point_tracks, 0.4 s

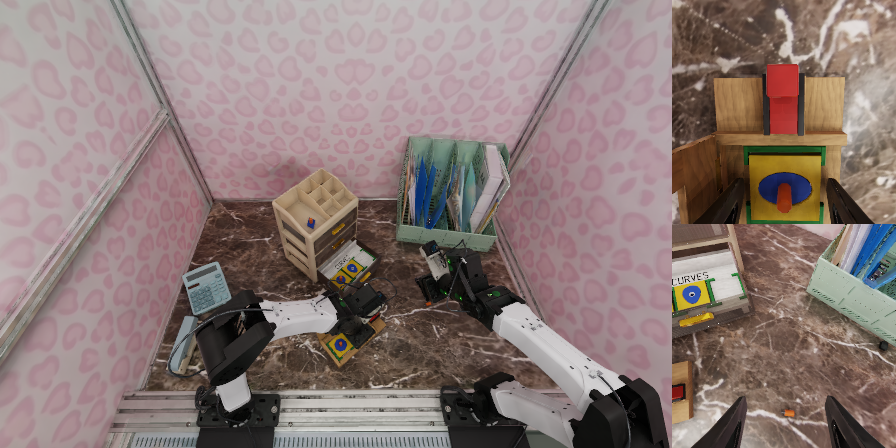R 259 147 830, -23 -6 97, 90 -38 19, 63. L 64 304 857, 26 45 85, 63 59 -51, 62. Camera 887, -1 -64 -77
0: (454.6, 287.5, 0.714)
1: (415.6, 282.3, 0.823)
2: (440.6, 270.0, 0.838)
10: (348.8, 321.6, 0.755)
11: (367.4, 339.8, 0.837)
12: (348.7, 318.1, 0.878)

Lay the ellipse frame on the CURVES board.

0: (454.6, 287.6, 0.714)
1: (415.5, 282.4, 0.823)
2: (440.7, 270.0, 0.838)
10: (348.9, 322.3, 0.759)
11: (367.8, 340.5, 0.840)
12: (348.9, 318.7, 0.882)
